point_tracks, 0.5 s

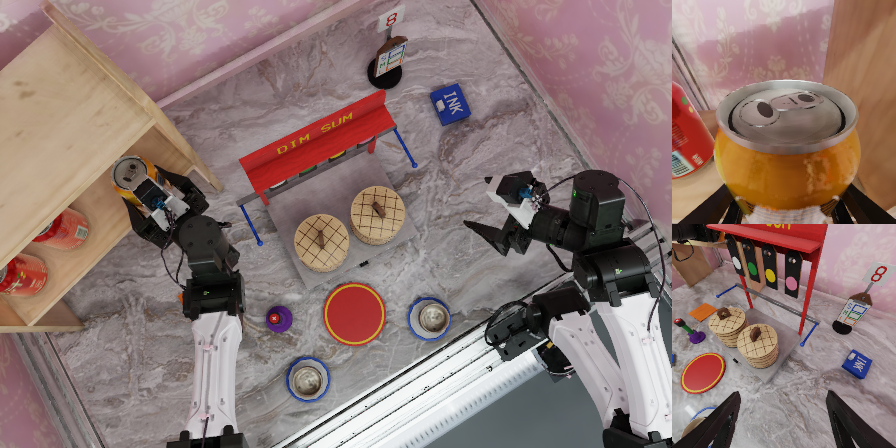R 237 -33 927, -76 -31 58, 47 -87 16, 78. L -303 -59 910, -72 -64 26, 69 -71 16, 66. Camera 1144, 0 -18 -98
0: (555.1, 226.4, 0.857)
1: (469.4, 229.9, 0.919)
2: (495.6, 177.5, 0.934)
10: (194.9, 235.8, 0.879)
11: (165.1, 168.4, 0.917)
12: (125.0, 206.2, 0.903)

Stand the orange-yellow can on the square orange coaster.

0: (555.4, 226.9, 0.855)
1: (469.2, 230.6, 0.916)
2: (495.5, 177.2, 0.930)
10: (206.5, 308.5, 0.884)
11: (198.7, 232.5, 0.924)
12: (157.0, 252.6, 0.916)
